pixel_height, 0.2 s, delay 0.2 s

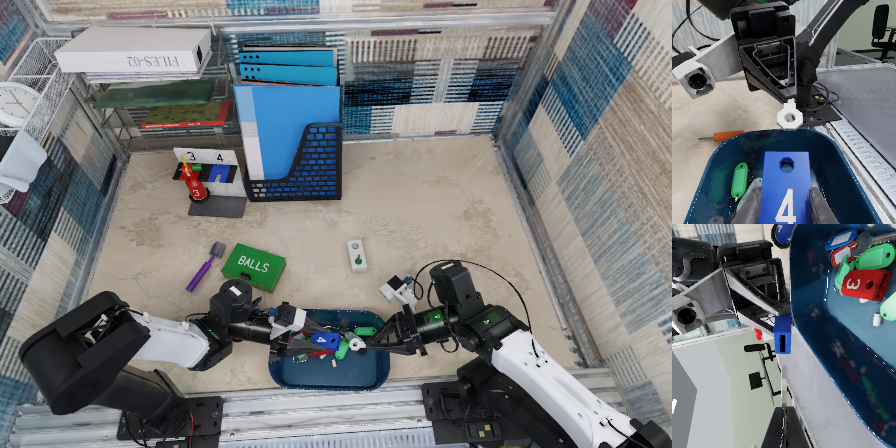R 67 741 234, -93 31 -19, 32 94 -5, 3. L -32 769 249, 98 14 -16, -16 1 -99, 30. Camera 889, 0 83 56, 100 0 0

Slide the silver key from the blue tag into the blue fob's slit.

R381307152494515487497 L322340120500500501470
